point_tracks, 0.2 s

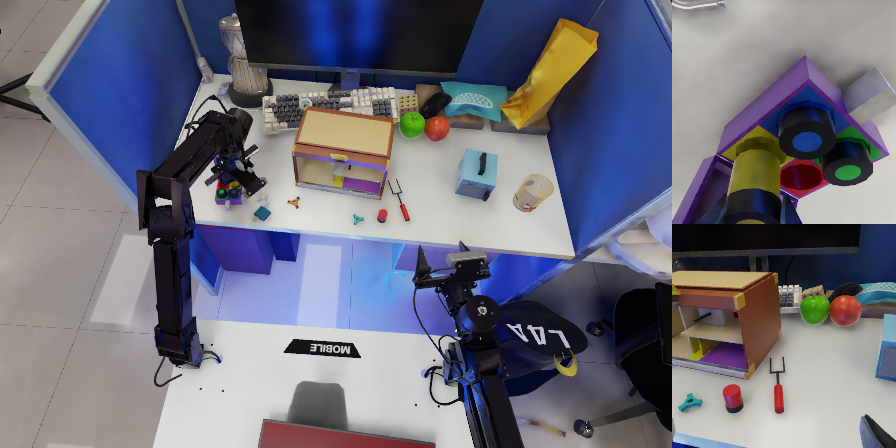R 238 56 824, -17 -84 51, 98 -11 15, 88. L -288 -134 1027, -20 30 93, -68 64 -35, 27. Camera 908, 2 -48 -88
0: (459.4, 298.9, 0.762)
1: (418.5, 251.5, 0.815)
2: (463.2, 245.8, 0.832)
10: (231.1, 156.7, 0.915)
11: (227.3, 181.6, 1.019)
12: (240.2, 171.8, 1.035)

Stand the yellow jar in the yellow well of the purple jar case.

10: (231.6, 158.4, 0.920)
11: (229.3, 181.9, 1.025)
12: (239.1, 174.5, 1.038)
